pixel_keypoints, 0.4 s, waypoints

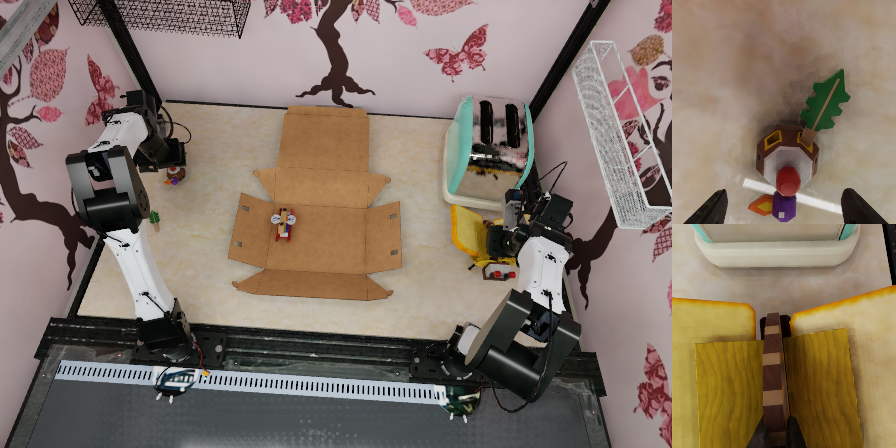R 376 36 927, -1 -3 100, 100 6 1, 9. L -451 -156 1071, -7 26 96, 98 -17 12, 69. Camera 915, 2 -50 -87

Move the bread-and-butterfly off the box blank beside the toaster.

R683530507656522506664524506 L319384500354410500316418500
